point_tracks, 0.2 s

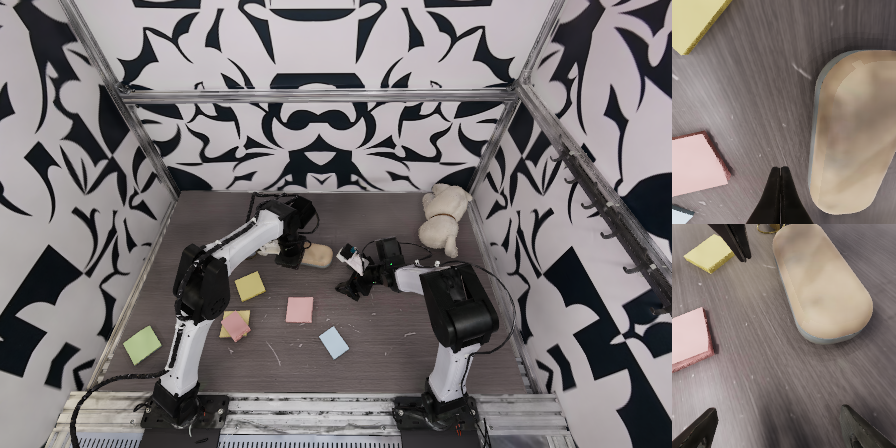R 28 164 961, -75 17 64, 42 -63 66, 89. L -127 122 960, 2 59 81, 22 -79 57, 0. Camera 901, 0 -62 -78
0: (377.9, 274.7, 0.884)
1: (337.9, 291.0, 0.925)
2: (352.0, 264.8, 0.997)
10: (289.1, 242.3, 0.863)
11: (295.5, 260.8, 0.965)
12: (293.5, 266.4, 0.954)

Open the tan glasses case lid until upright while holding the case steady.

0: (379.5, 262.8, 0.913)
1: (339.2, 279.1, 0.942)
2: (349.0, 251.0, 1.011)
10: (289.2, 242.3, 0.863)
11: (295.5, 260.8, 0.965)
12: (293.5, 266.4, 0.954)
